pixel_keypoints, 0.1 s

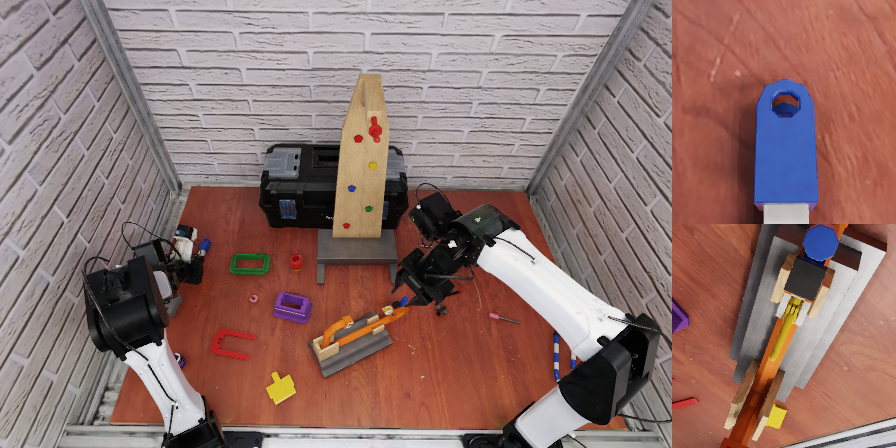R 136 145 757, -41 59 69, 66 72 -22, 33. L -383 98 1036, 14 -22 96, 98 15 -11, 13. Camera 887, 1 -63 -78

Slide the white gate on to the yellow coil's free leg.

R602561500557591501577623499 L339574497368553498359551497
